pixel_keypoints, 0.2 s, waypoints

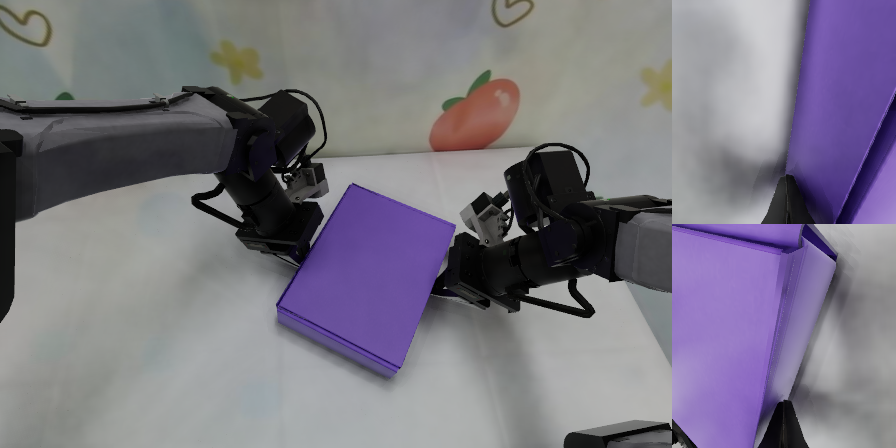R 140 86 553, -52 33 79, 83 43 36, 0. L -46 51 579, 35 65 67, 86 5 -50, 0. Camera 541, 6 -53 -85

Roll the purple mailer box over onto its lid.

R676528521593569501603575505 L435479442486558460473558459
